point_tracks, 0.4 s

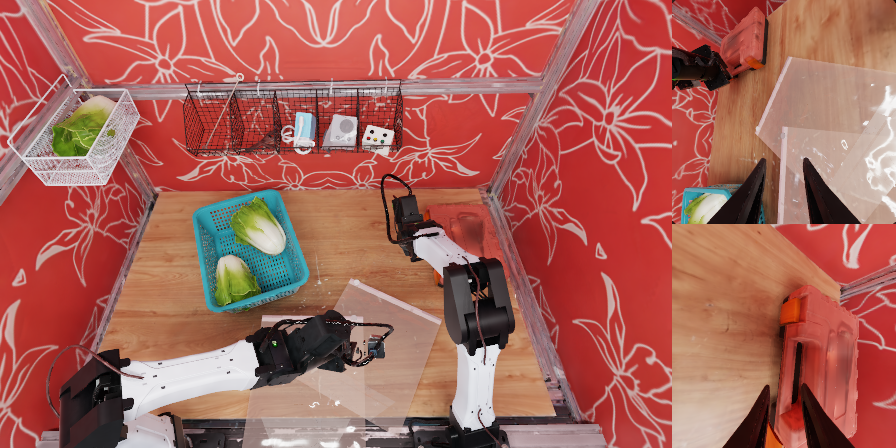R 253 39 1021, 43 3 90, 82 -44 -38, 33. L 32 239 784, 54 3 84, 4 100 -7, 39. Camera 913, -1 -61 -79
0: (415.3, 238.1, 0.913)
1: (416.9, 241.8, 1.031)
2: (433.8, 234.0, 1.011)
10: (318.6, 348.3, 0.683)
11: (351.3, 348.1, 0.781)
12: (350.0, 320.4, 0.786)

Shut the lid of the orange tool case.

0: (426.6, 232.6, 0.863)
1: (411.4, 239.7, 0.983)
2: (430.3, 234.7, 0.979)
10: (318.5, 348.3, 0.682)
11: (351.3, 348.2, 0.781)
12: (350.0, 320.3, 0.785)
